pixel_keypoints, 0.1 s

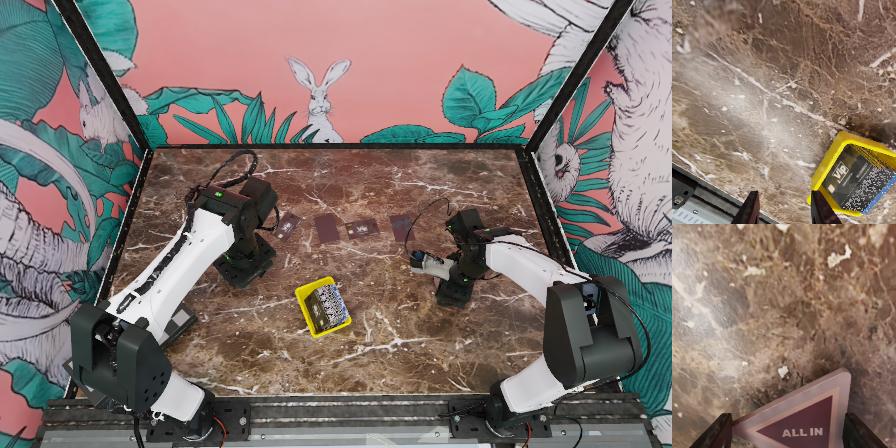R 259 158 928, -15 51 85, 40 -76 52, 63. L -170 111 798, -2 55 83, 72 -57 39, 30. Camera 893, 1 -54 -84

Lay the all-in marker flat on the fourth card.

R625533500599586504608546499 L406538500426572499408592502
